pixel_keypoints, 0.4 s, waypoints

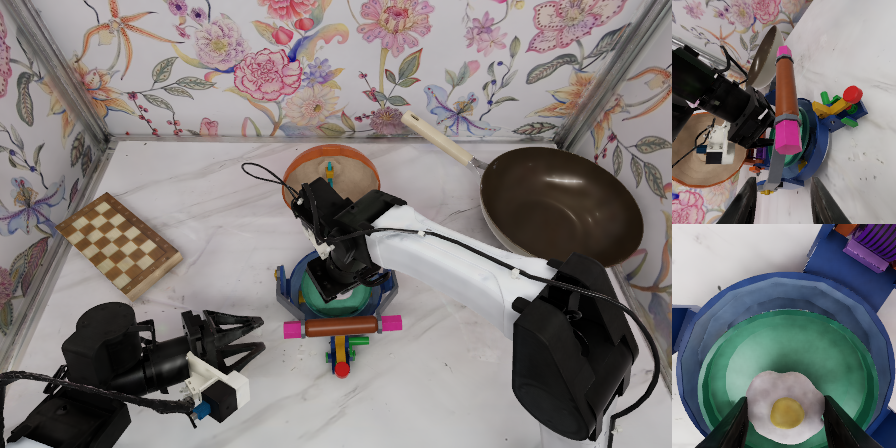R 2 102 694, -13 42 90, 85 -43 32, 54. L -116 159 565, 87 -17 47, 0 94 34, 40. Camera 696, 1 -58 -81

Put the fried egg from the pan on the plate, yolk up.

R509549517482597517515570514 L329709500420695502417638499
